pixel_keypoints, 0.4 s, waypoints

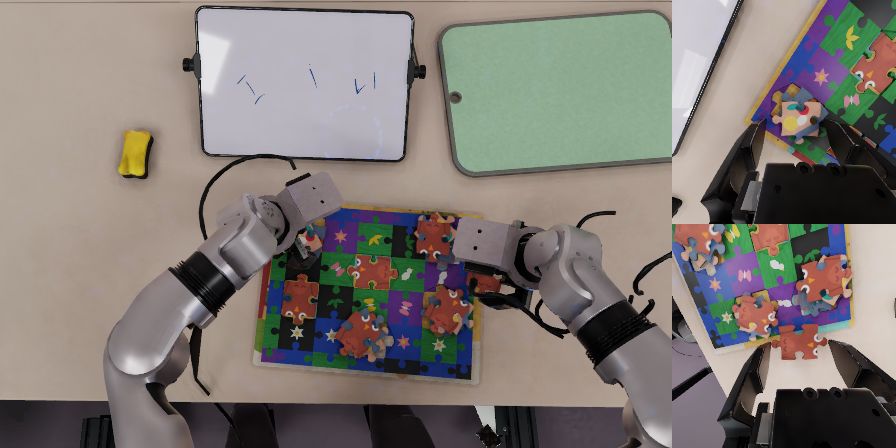R 198 61 821, -28 17 94, 27 -93 25, 67. L -52 14 859, 27 9 96, 49 84 -22, 69. Camera 859, -1 -24 -97

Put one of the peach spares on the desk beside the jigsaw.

R706553500646615501659526499 L430505502476552504450482500
